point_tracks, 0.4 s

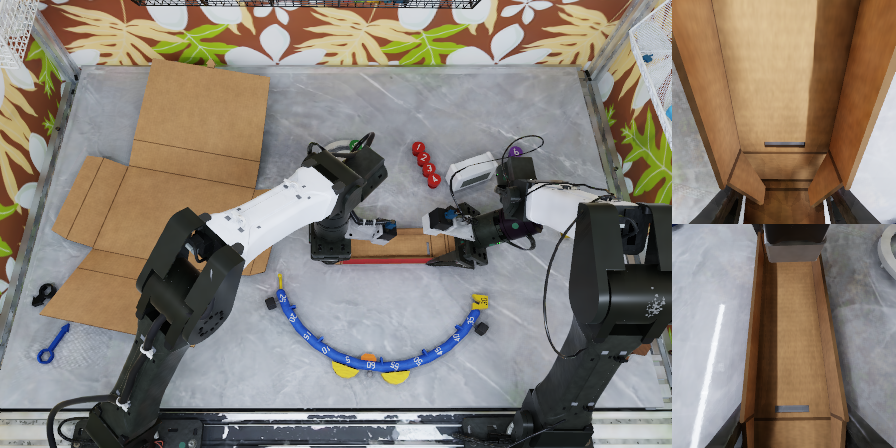R 179 41 905, -75 28 60, -1 -91 41, 60. L -12 41 900, -4 41 91, 2 91 -41, 52. Camera 854, 0 -41 -91
0: (493.6, 228.2, 0.833)
1: (434.6, 266.5, 0.889)
2: (430.6, 226.2, 0.922)
10: (331.3, 218.9, 0.791)
11: (329.6, 264.9, 0.886)
12: (329.0, 228.3, 0.915)

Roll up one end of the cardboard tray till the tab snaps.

0: (493.7, 229.8, 0.835)
1: (435.9, 267.3, 0.895)
2: (432.1, 228.9, 0.926)
10: (332.9, 207.6, 0.753)
11: (333.2, 261.2, 0.844)
12: (332.2, 215.5, 0.880)
